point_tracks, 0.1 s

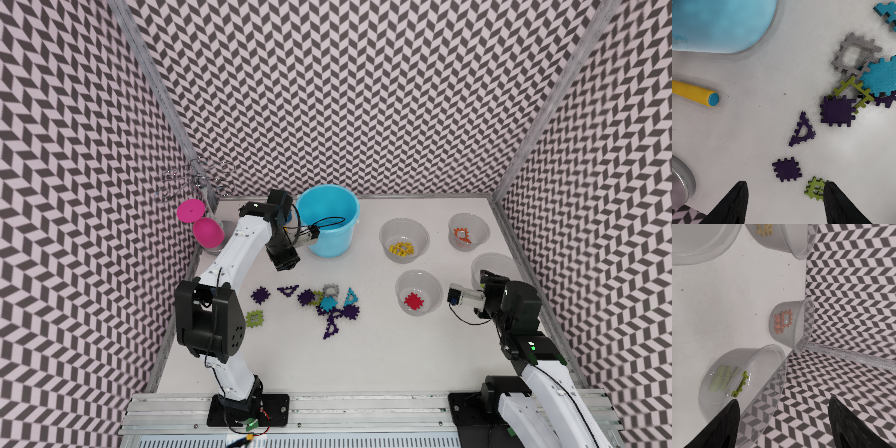R 400 161 808, 8 -38 92, 1 -93 -38, 63. L -143 101 859, 8 49 87, 47 75 -47, 55. Camera 892, -1 -63 -78
0: (501.6, 311.3, 0.697)
1: (479.3, 295.5, 0.824)
2: (485.4, 269.6, 0.792)
10: (276.2, 240.4, 0.756)
11: (292.0, 269.3, 0.842)
12: (282.0, 248.7, 0.877)

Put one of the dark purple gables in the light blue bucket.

0: (502.3, 311.6, 0.696)
1: (480.0, 295.3, 0.822)
2: (486.4, 269.4, 0.790)
10: (272.3, 257.3, 0.784)
11: (280.6, 289.3, 0.857)
12: (279.3, 267.2, 0.901)
